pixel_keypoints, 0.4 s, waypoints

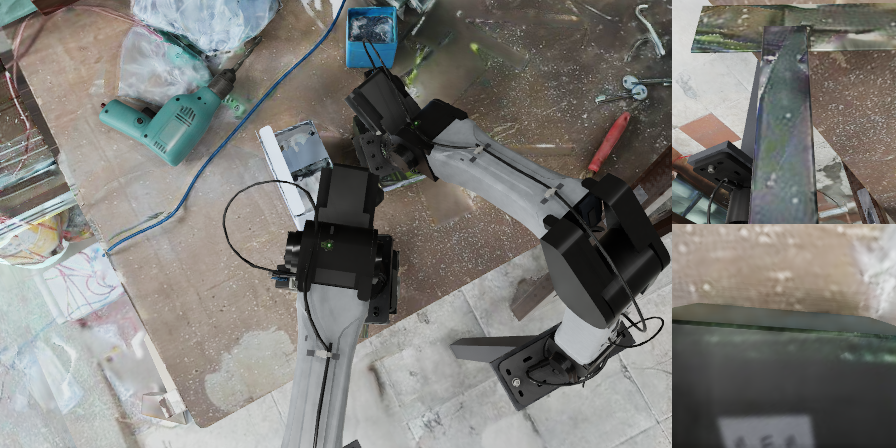R 83 -117 985, -8 -8 99, 94 -34 5, 69. L 61 82 806, 36 23 91, 7 -97 22, 28. Camera 986, 0 -18 -98

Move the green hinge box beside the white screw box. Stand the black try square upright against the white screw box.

R562390503533404503563389502 L516561489553567484553590493
